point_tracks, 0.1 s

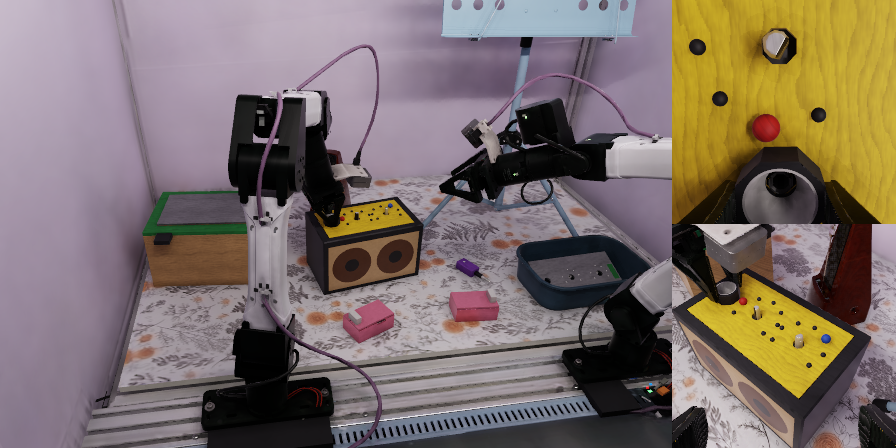R 217 -81 981, -79 13 60, 49 -45 75, 60. L -13 -15 1066, 22 78 58, 33 51 -80, 32. Camera 688, 1 -85 -52
0: (516.8, 168.0, 0.909)
1: (445.4, 189.2, 0.951)
2: (459.3, 172.5, 1.011)
10: (315.3, 166.2, 0.996)
11: (333.7, 222.9, 1.046)
12: (325.7, 210.2, 1.087)

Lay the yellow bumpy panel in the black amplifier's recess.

0: (516.8, 168.0, 0.909)
1: (445.3, 189.2, 0.951)
2: (459.3, 172.4, 1.011)
10: (315.0, 163.2, 0.992)
11: (332.9, 218.5, 1.047)
12: (326.4, 208.3, 1.079)
